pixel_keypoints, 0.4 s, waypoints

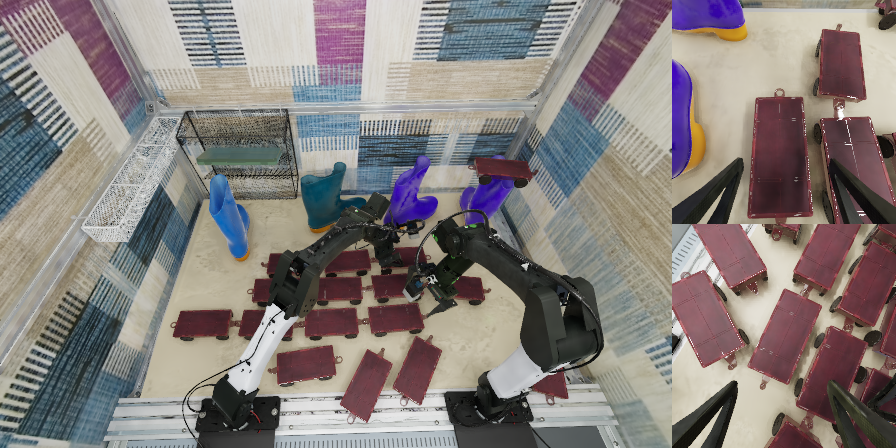R 225 202 814, -45 71 54, -49 -70 52, 92. L 197 88 950, 68 46 57, 2 77 -64, 87. Camera 879, -2 -63 -78

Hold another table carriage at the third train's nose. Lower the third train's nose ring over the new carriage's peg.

R603643395606709419563661409 L543513499571555497565516490
